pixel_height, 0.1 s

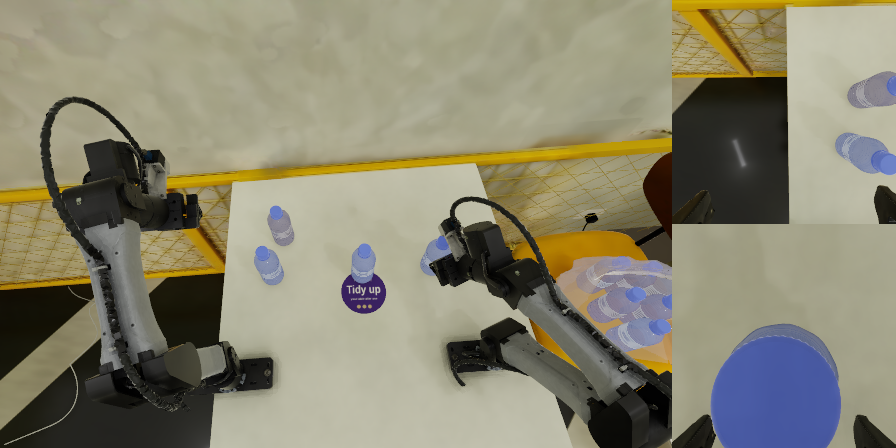R 253 807 352, -24 82 52, 91 0 42, 81. L -341 604 367, -4 89 46, 100 0 9, 93. Camera 919, -2 87 49, 100 3 0

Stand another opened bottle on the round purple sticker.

R439253101508500504501 L175216315
